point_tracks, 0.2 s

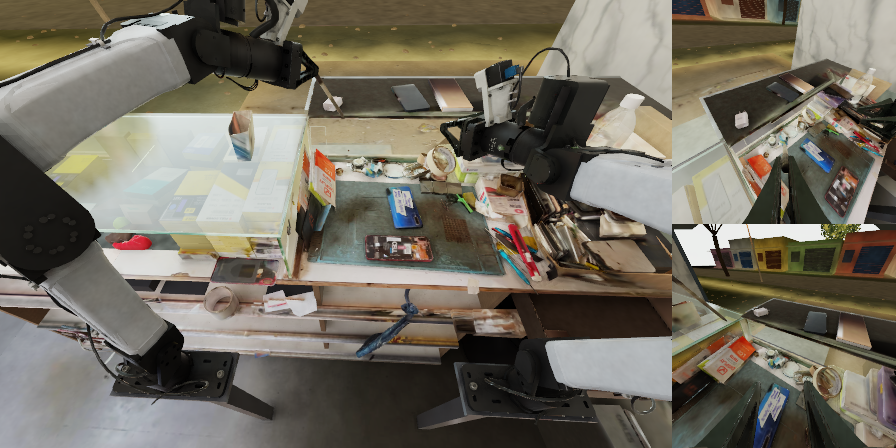R 237 -197 533, -43 -51 75, 89 -36 27, 46. L -47 -291 505, 68 -25 69, 71 46 -53, 9. Camera 549, -2 -64 -77
0: (509.9, 141.8, 0.444)
1: (441.8, 129.7, 0.524)
2: (467.1, 121.0, 0.542)
10: (254.9, 59.1, 0.423)
11: (316.5, 71.1, 0.497)
12: (306.5, 68.8, 0.513)

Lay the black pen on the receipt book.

0: (514.8, 149.0, 0.418)
1: (439.1, 134.2, 0.488)
2: (463.7, 119.9, 0.505)
10: (267.3, 58.7, 0.427)
11: (329.8, 71.0, 0.494)
12: (322.3, 70.2, 0.509)
